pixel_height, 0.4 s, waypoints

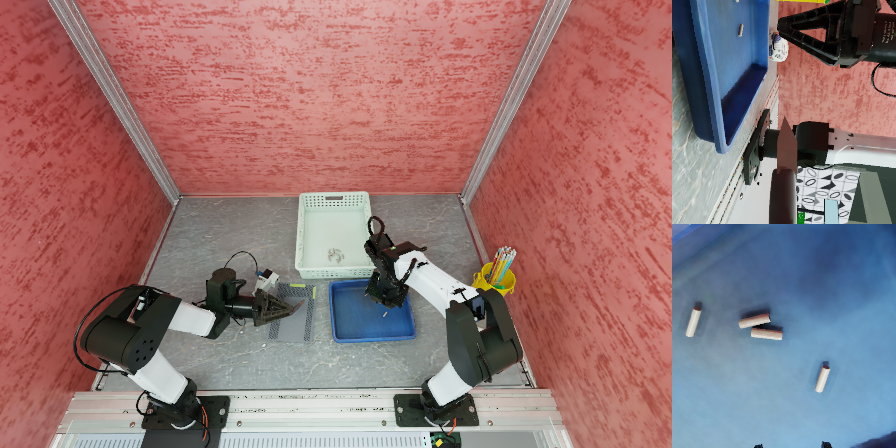R 133 816 391, -3 100 4, 90 4 -43, 24. L -126 785 351, 99 13 -4, 14 -99 2, 10. Camera 888, 0 77 64, 100 0 0

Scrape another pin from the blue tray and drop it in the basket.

R387310056500512500501 L289311103500500500490
